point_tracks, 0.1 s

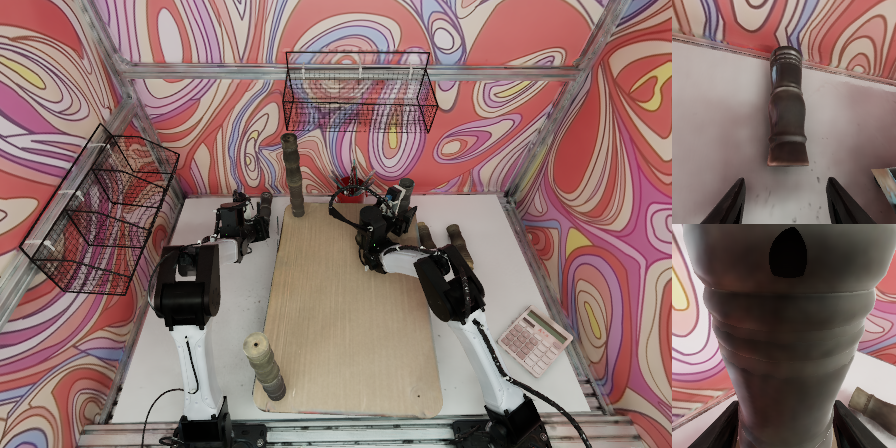R 201 -58 1027, 67 -57 47, 74 52 -43, 66. L -242 4 1081, 13 -23 96, 97 -19 -17, 55. Camera 894, 1 -63 -78
0: (379.3, 227.8, 0.970)
1: (392.6, 197.3, 1.045)
2: (416.6, 211.6, 1.008)
10: (242.7, 235.7, 0.965)
11: (269.0, 223.1, 1.074)
12: (246.4, 227.8, 1.087)

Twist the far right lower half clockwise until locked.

0: (372.6, 232.3, 0.942)
1: (386.5, 200.1, 1.016)
2: (411.1, 215.3, 0.981)
10: (242.7, 235.7, 0.965)
11: (269.0, 223.0, 1.074)
12: (246.4, 227.7, 1.087)
